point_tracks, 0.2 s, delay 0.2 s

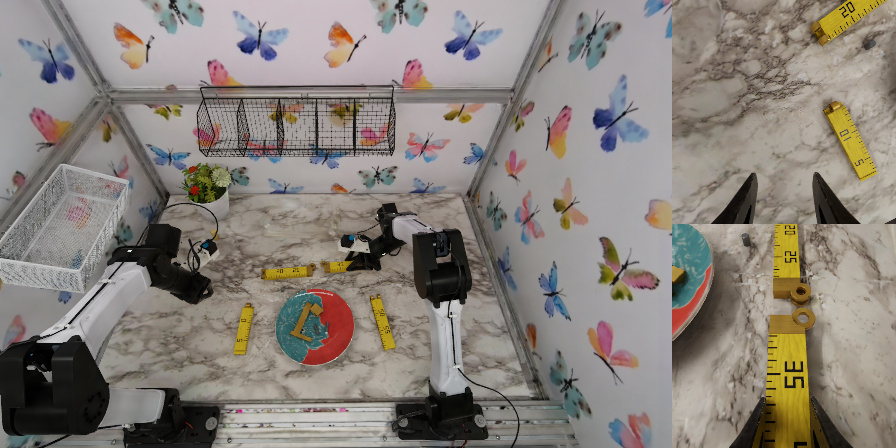R 41 124 1002, -73 49 48, -10 -76 64, 30. L -344 169 843, 17 38 91, 88 36 -32, 43. Camera 884, 0 -63 -77
0: (380.5, 246.4, 0.945)
1: (350.5, 271.3, 0.986)
2: (348.5, 257.6, 1.018)
10: (174.0, 278.7, 0.734)
11: (212.1, 294.7, 0.833)
12: (193.9, 284.2, 0.853)

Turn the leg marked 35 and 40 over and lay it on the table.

0: (377.8, 247.8, 0.951)
1: (347.9, 271.5, 0.995)
2: (346.3, 259.7, 1.022)
10: (174.0, 278.8, 0.734)
11: (212.1, 294.7, 0.833)
12: (193.9, 284.2, 0.853)
